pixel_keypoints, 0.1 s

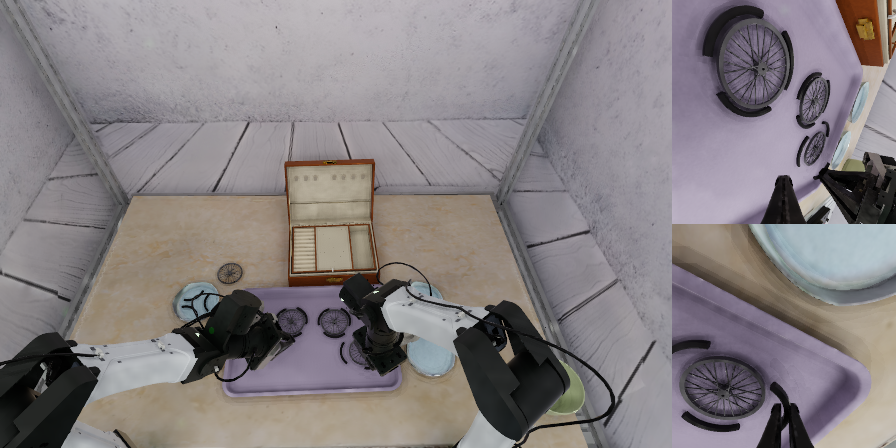R 86 300 848, 0 69 73, 53 62 -58, 7. L -100 250 852, 62 18 76, 60 -74 -30, 0. Camera 869, 1 -66 -75

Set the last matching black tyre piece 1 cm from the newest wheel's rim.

R544670498536702499541714503 L410676500
